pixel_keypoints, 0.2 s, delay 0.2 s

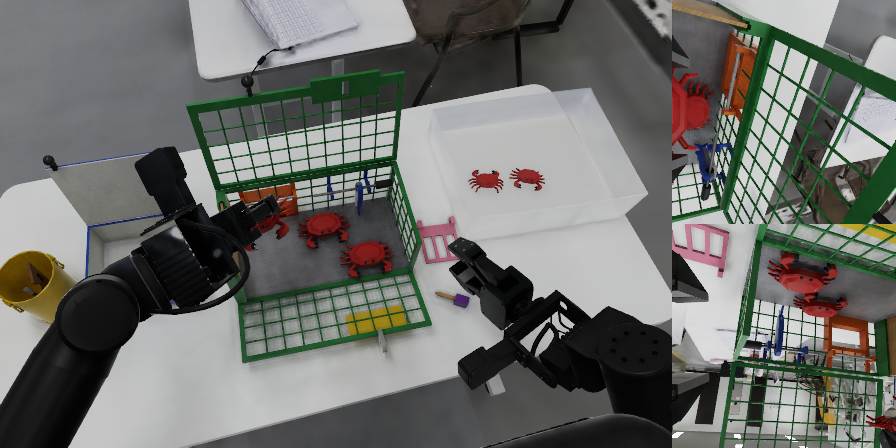R 191 52 780, -55 -56 62, -21 -63 -75, 54. L -121 -17 750, 27 -30 92, 84 -39 -37, 64. Camera 863, 0 -47 -88

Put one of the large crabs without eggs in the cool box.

R681626500622570500621529500 L330535537387491550345514528
